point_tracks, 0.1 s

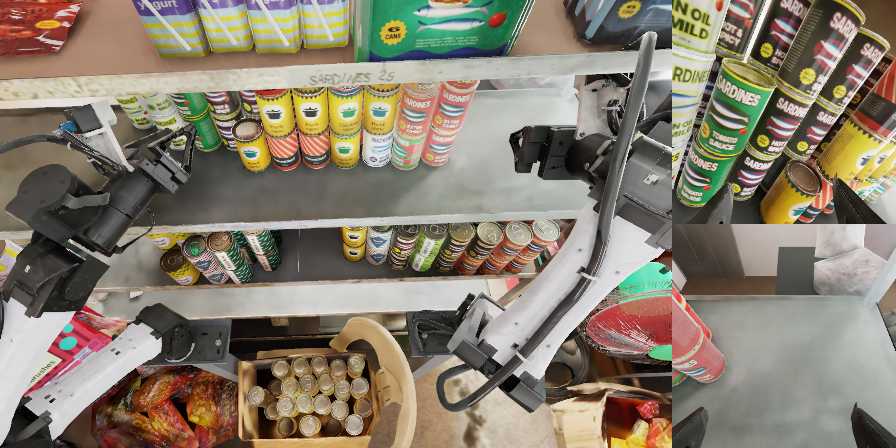R 308 -124 529, -3 -46 89, 100 -2 2, 92. L -240 -135 550, 42 -82 40, 78 10 -62, 62. Camera 839, -2 -48 -88
0: (604.6, 164.3, 0.423)
1: (510.2, 139.0, 0.528)
2: (586.6, 137.6, 0.530)
10: (125.2, 196.9, 0.503)
11: (191.7, 132.9, 0.525)
12: (163.6, 135.5, 0.576)

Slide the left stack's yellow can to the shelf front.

10: (135.6, 193.8, 0.498)
11: (206.6, 134.1, 0.525)
12: (172.1, 129.7, 0.567)
